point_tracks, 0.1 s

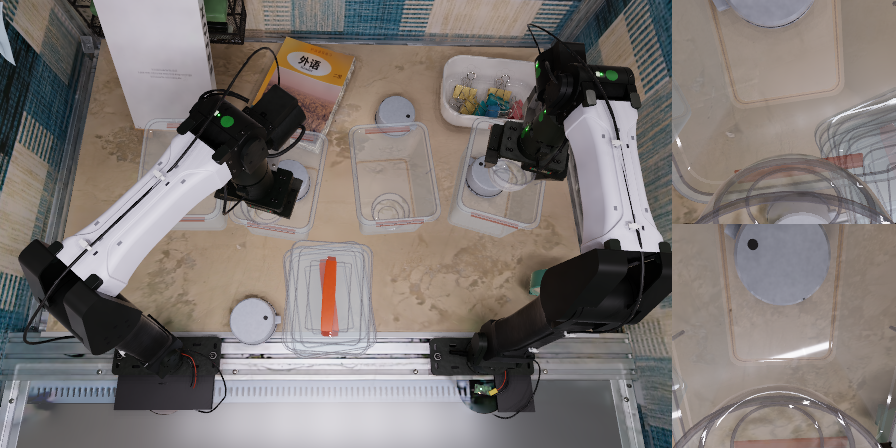R 314 -102 755, 0 27 96, 96 26 -7, 78. L -121 -39 724, 1 28 96, 96 27 -9, 79. Camera 877, 3 -29 -96
0: (544.2, 135.4, 0.639)
1: (485.2, 160.0, 0.758)
2: (539.7, 173.7, 0.751)
10: (250.6, 173.7, 0.609)
11: (292.6, 208.9, 0.719)
12: (238.2, 193.3, 0.729)

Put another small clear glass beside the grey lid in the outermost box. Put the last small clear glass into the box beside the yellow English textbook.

0: (549.2, 145.2, 0.639)
1: (489.9, 168.8, 0.757)
2: (541.1, 182.2, 0.752)
10: (255.9, 157.7, 0.610)
11: (294.4, 193.9, 0.722)
12: (241.7, 183.2, 0.727)
